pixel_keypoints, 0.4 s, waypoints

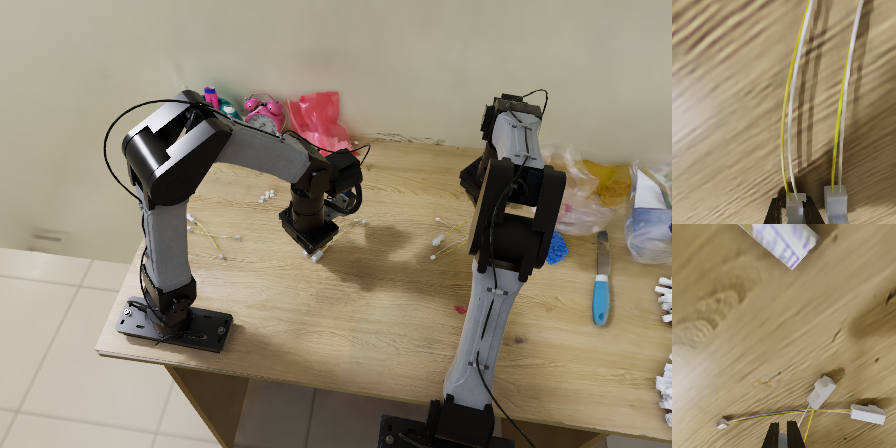R 289 -33 1031, 3 54 84, 65 63 -43, 6. L -53 46 1034, -2 59 81, 69 59 -41, 13. Camera 874, 0 -59 -81

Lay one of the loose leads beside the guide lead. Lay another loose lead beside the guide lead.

R648410482632463484639472486 L470469477482532479468515482
